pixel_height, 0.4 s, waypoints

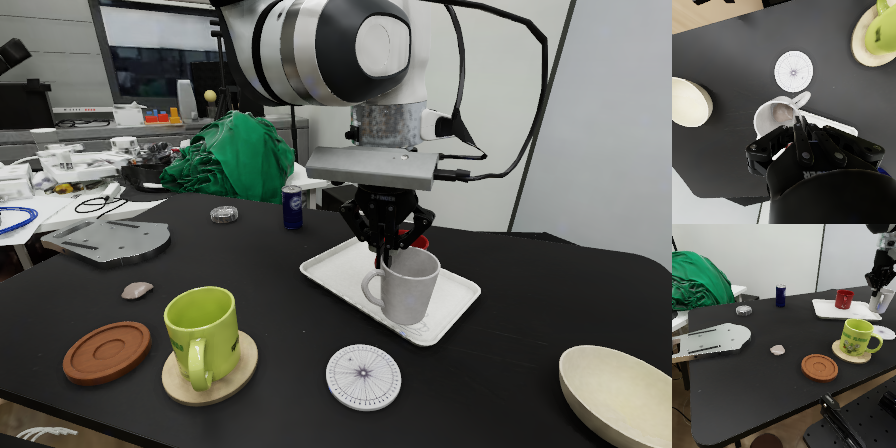R 77 251 404, 7 100 -2, -90 7 44, 7. Camera 392, 1 43 90, 100 -3 0

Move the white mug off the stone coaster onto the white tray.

R404251125497532499493
